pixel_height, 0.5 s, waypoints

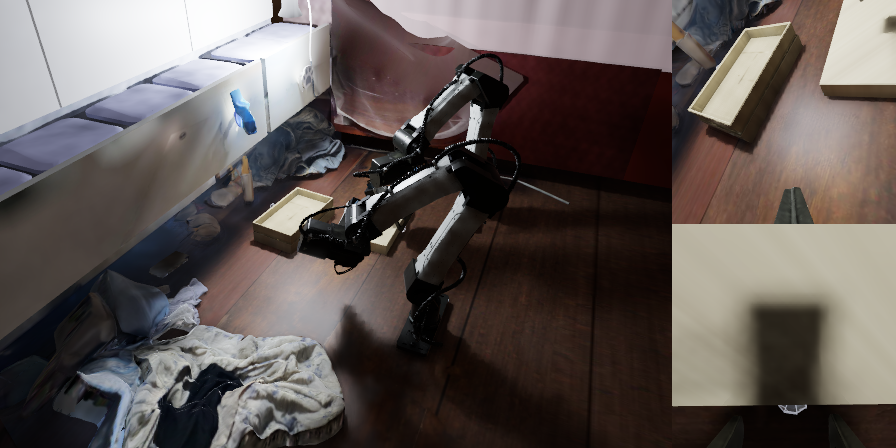R 186 809 1198, 1 100 1, 40 -1 92, 50. L -7 729 993, -16 48 86, 91 40 -6, 0. Camera 851, 0 56 83, 100 0 0

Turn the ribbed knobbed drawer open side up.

R405216061500502500499 L335242122499500500500
